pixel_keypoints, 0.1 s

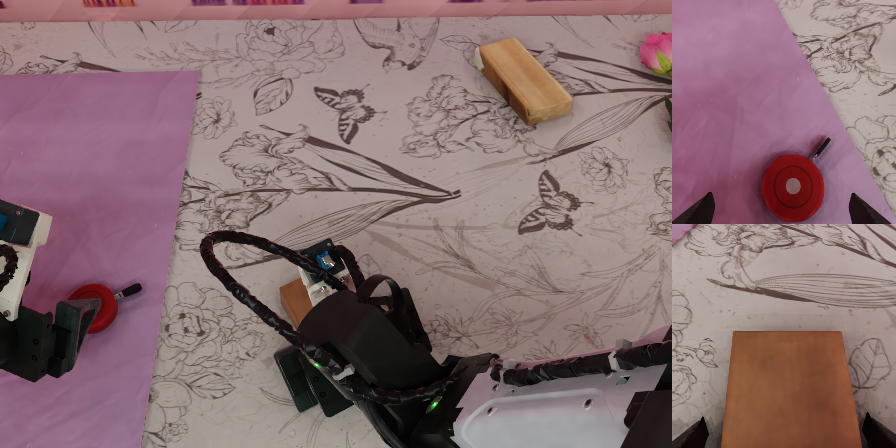R -2 101 739, -32 -22 92, 88 -42 20, 90. L -264 66 718, 30 -27 91, 92 32 -21, 77. Camera 703, -4 -53 -85

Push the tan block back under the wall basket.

R542721505446683503541611503 L127704480262661481174601487
